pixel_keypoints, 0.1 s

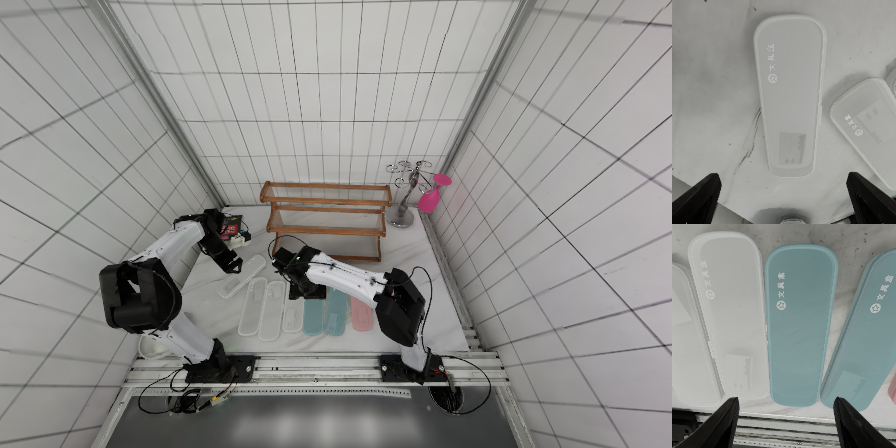R -93 247 681, -5 62 78, 100 1 6, 70. L -409 155 762, 1 64 77, 78 48 -41, 93. Camera 791, 0 -65 -76

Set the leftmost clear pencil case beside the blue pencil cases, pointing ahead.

R472588499464610499487608493 L381535498404574495388549498
